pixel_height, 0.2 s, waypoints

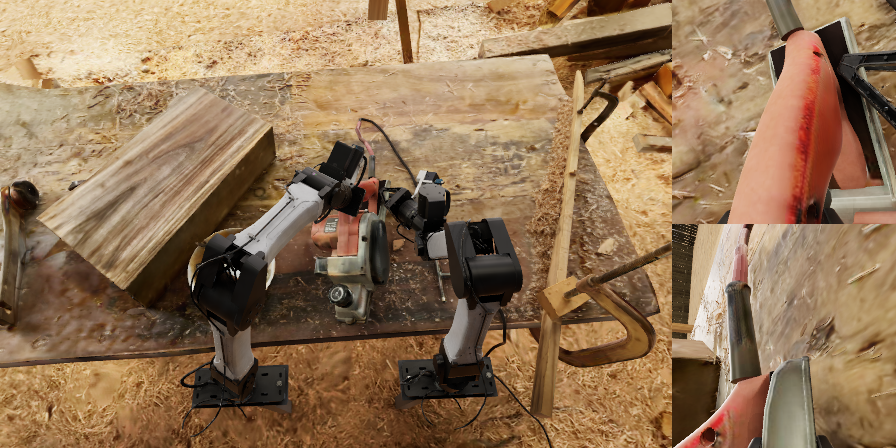R 119 916 560, -50 40 77, 49 86 -13, 25. L 20 845 506, 25 87 43, 90 -4 -44, 40. Camera 971, -1 89 46, 100 1 0

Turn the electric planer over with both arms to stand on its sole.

R386196048506493486521 L345196123505507508460
